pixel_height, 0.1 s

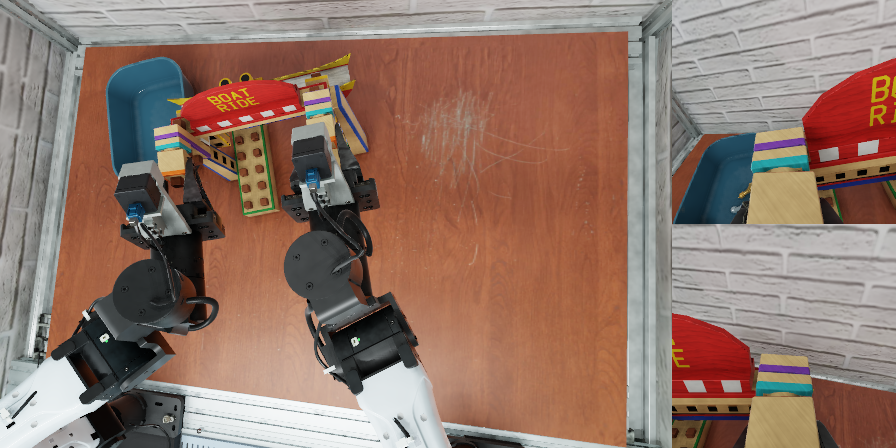R -86 423 144, -16 18 97, 99 1 16, 31. L -276 424 113, -21 19 96, 96 23 16, 31. Camera 696, -16 98 10, 99 17 0

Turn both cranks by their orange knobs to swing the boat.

R323139273499499500469 L175172271500500501469
